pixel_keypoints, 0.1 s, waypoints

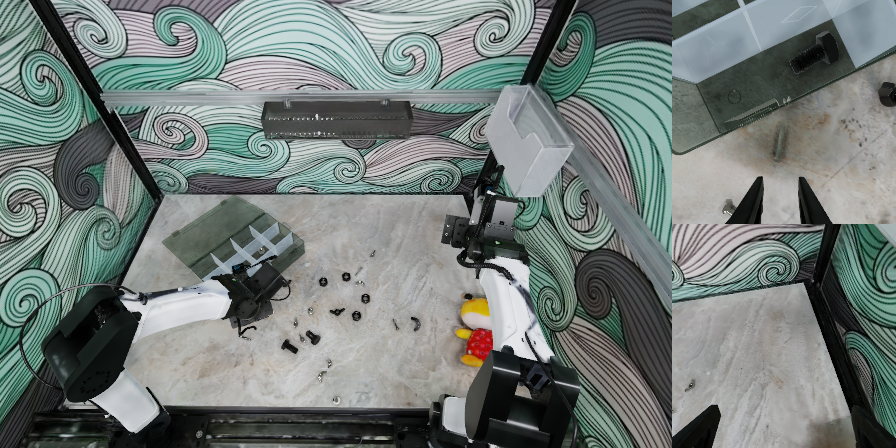R 325 12 799, 16 -17 97, 98 15 -14, 92. L -223 229 880, -15 30 94, 92 -29 24, 25. Camera 866, -1 -64 -76

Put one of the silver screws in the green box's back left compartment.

R647524499610502499657513499 L413624515424624512411631514
